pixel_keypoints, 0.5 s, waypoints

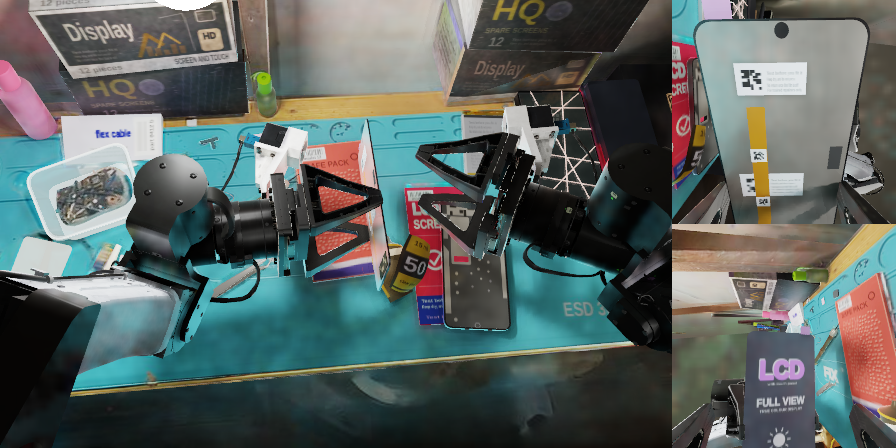R 95 -43 566, -89 -33 31, 15 43 89, 95. L 27 -6 556, 98 -11 15, 9 -45 -89, 73. Camera 653, 5 -35 -94

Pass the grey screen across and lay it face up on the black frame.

R697505511590392459570469474 L404501469536454456527508458
